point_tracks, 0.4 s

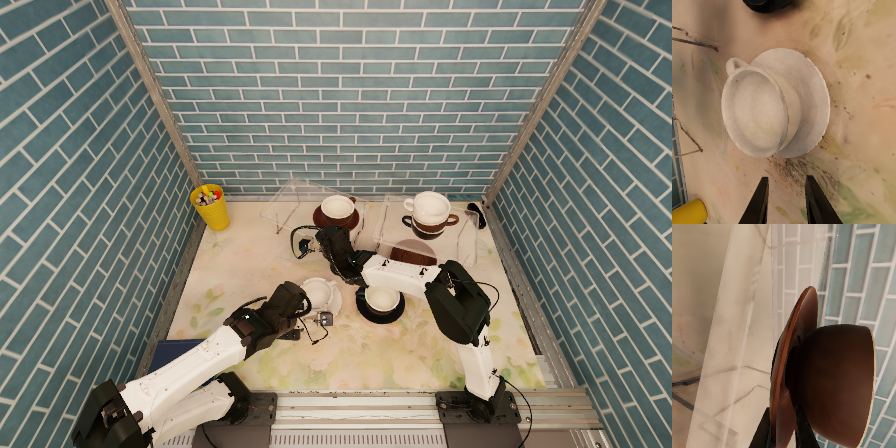R 2 24 934, -6 -45 89, -2 -89 -45, 18. L -97 241 816, 26 11 96, 0 99 -11, 26. Camera 892, 0 -65 -76
0: (339.3, 252.3, 0.826)
1: (336.9, 237.1, 0.942)
2: (336.6, 226.4, 0.925)
10: (281.4, 321.1, 0.701)
11: (300.3, 320.8, 0.813)
12: (300.6, 303.6, 0.818)

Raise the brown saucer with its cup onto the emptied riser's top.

0: (340.5, 253.7, 0.837)
1: (339.4, 246.3, 0.958)
2: (338.4, 235.0, 0.948)
10: (306.7, 332.8, 0.709)
11: (326.5, 319.2, 0.823)
12: (326.2, 303.4, 0.816)
